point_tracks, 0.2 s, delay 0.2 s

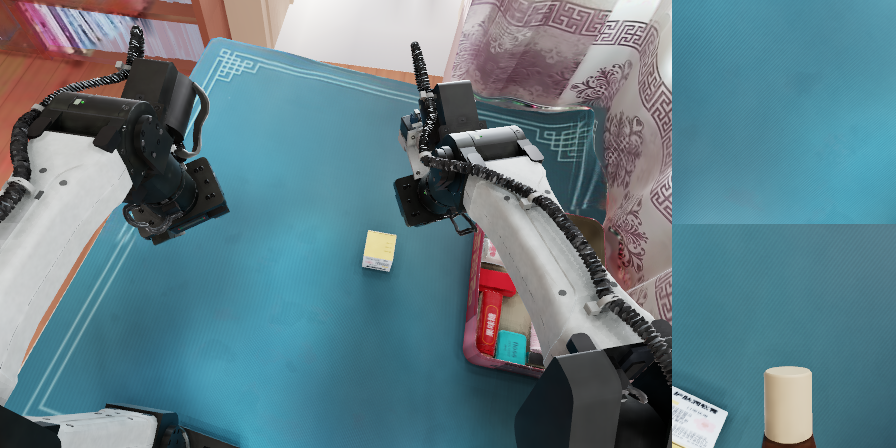R 128 -28 673, -6 14 99, 96 -28 10, 19. L -186 -7 603, 2 29 96, 90 -42 11, 50. Camera 699, 0 -42 -91
0: (445.6, 187.4, 0.554)
1: (409.2, 208.6, 0.671)
2: (433.5, 201.6, 0.675)
10: (163.3, 186.0, 0.488)
11: (222.3, 208.1, 0.607)
12: (173.8, 230.0, 0.599)

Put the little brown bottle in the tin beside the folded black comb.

0: (492.6, 196.5, 0.523)
1: (449.5, 208.7, 0.642)
2: (471.0, 205.1, 0.644)
10: (163.3, 185.9, 0.488)
11: (222.2, 208.0, 0.607)
12: (173.8, 229.8, 0.599)
